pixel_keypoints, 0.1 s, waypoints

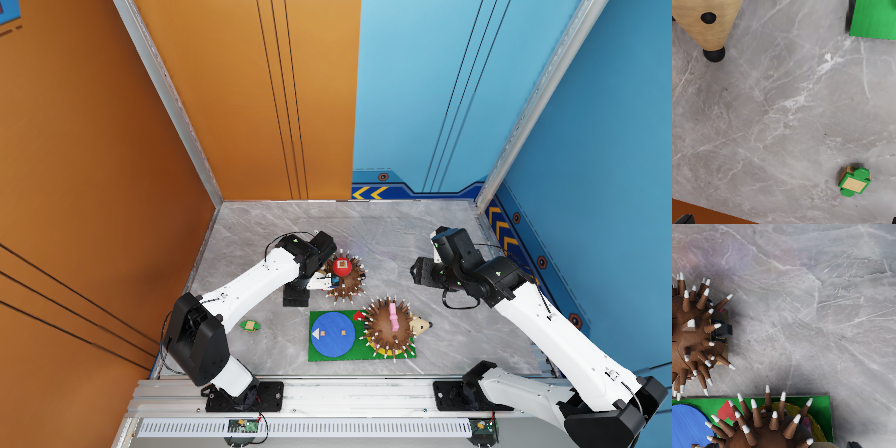R 231 129 734, -20 11 97, 96 20 18, 55. L -125 183 797, -26 44 86, 3 90 -44, 89. Camera 884, -1 -65 -76

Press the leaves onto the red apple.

R613575501572567500600575501 L446585489452634490440576489
